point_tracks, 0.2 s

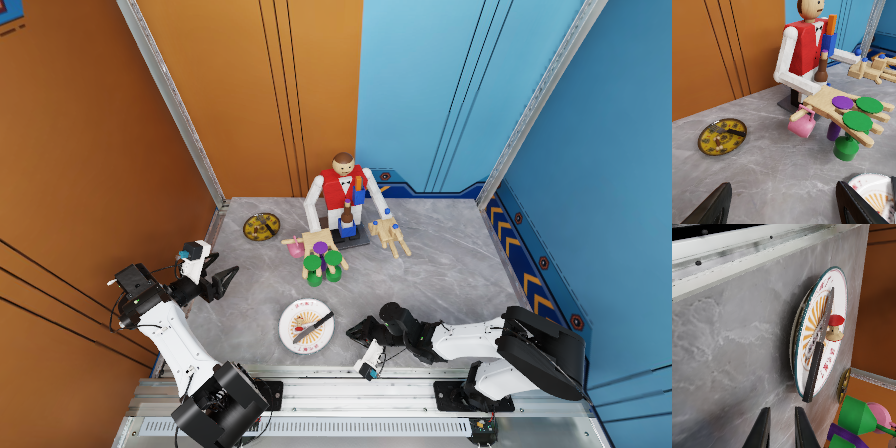R 46 325 809, -79 22 56, -55 -66 -51, 17. L -286 101 706, 53 -44 73, 83 44 -34, 71. Camera 885, -1 -64 -77
0: (388.4, 334.7, 0.742)
1: (354.8, 337.4, 0.819)
2: (348.3, 331.6, 0.800)
10: (180.7, 292.4, 0.619)
11: (237.2, 272.1, 0.691)
12: (212.4, 254.8, 0.722)

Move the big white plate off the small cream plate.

0: (385.6, 332.9, 0.740)
1: (351.4, 333.9, 0.817)
2: (345.2, 328.5, 0.797)
10: (182.4, 294.0, 0.618)
11: (239.1, 273.1, 0.686)
12: (214.8, 255.7, 0.719)
